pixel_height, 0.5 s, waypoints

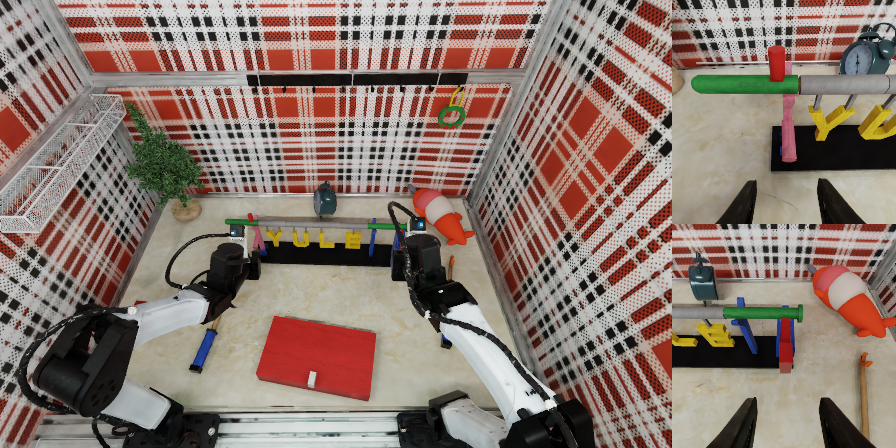R 181 672 472, 2 55 83, 100 0 -2, 44. L -241 752 533, 5 47 88, 100 1 -6, 45. Camera 882, 0 76 65, 100 0 0

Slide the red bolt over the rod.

R408251218502501501501 L250253129501499499501
